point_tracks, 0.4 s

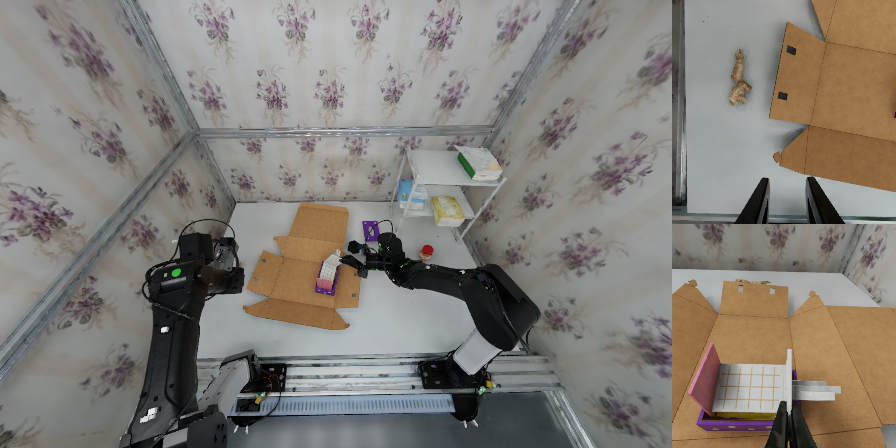R 25 128 754, -90 2 44, 24 -82 53, 3. L -295 168 622, -2 26 96, 100 -1 2, 26. Camera 788, 1 -64 -77
0: (376.1, 261.8, 0.701)
1: (342.4, 262.9, 0.748)
2: (343.8, 257.1, 0.760)
10: (214.0, 280.7, 0.506)
11: (243.8, 280.7, 0.622)
12: (228.1, 281.0, 0.621)

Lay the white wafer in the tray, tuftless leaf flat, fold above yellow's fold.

0: (372.9, 261.2, 0.710)
1: (341.8, 265.3, 0.767)
2: (342.9, 260.4, 0.779)
10: (214.0, 280.8, 0.506)
11: (243.9, 280.8, 0.622)
12: (228.1, 281.1, 0.621)
